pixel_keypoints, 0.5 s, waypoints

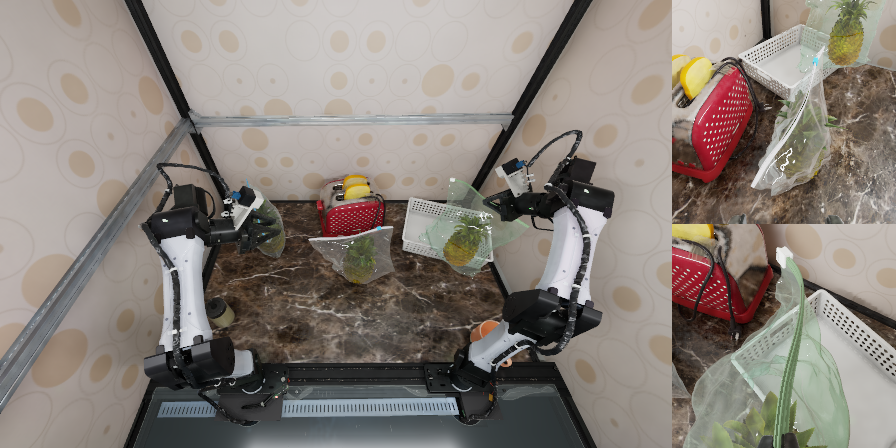R 437 -64 723, -41 -12 90, 86 -39 34, 5. L -159 7 633, 83 -7 55, 44 69 -58, 35. Camera 886, 0 -64 -77

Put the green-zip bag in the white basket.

R694432578655430579659428571 L385510500441518496434492503
